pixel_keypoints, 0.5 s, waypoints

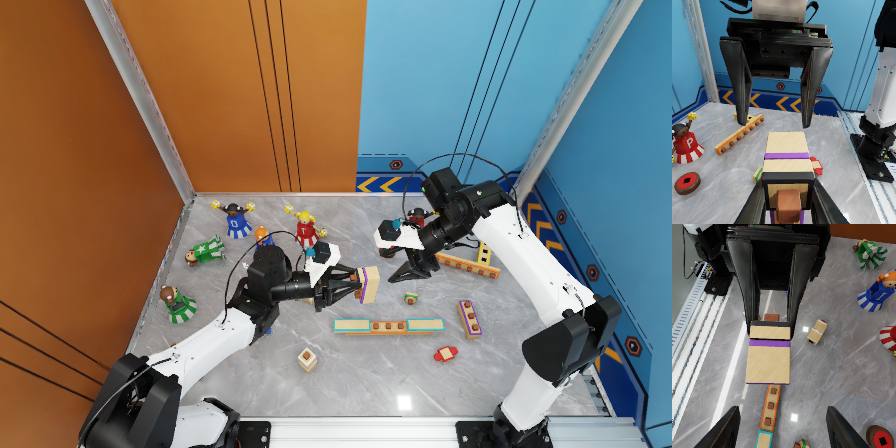R 114 88 727, -70 54 47, -17 -76 63, 63. L 39 116 722, 99 -7 16, 16 72 -68, 31. Camera 883, 0 -64 -77

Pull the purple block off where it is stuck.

R600517499560590496548537501 L463586504521580512519568482
